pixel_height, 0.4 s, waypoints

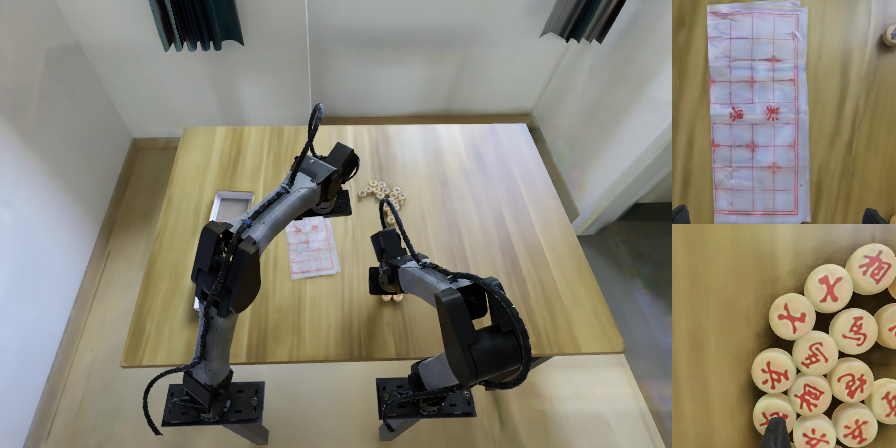R 141 908 432, -1 94 34, 100 0 2, 0. L -25 776 566, -6 92 38, 99 0 13, 92. Camera 932, 1 83 56, 100 -2 0

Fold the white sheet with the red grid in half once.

R384284023500500500501 L321211156500500500501
